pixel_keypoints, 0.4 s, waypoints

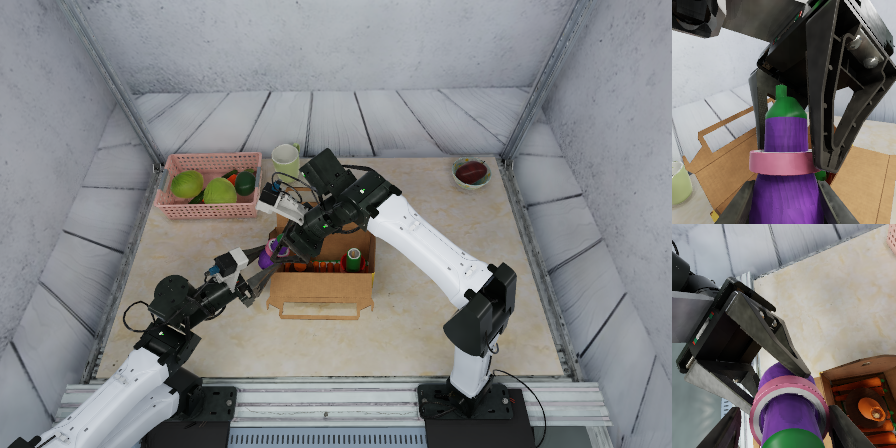R -108 48 748, -74 48 47, 14 -57 81, 57. L -133 68 762, 79 -54 28, 61 74 -30, 41. Camera 950, -2 -55 -83

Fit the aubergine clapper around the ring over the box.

R492487492443548497452515491 L381604499436556508431545491
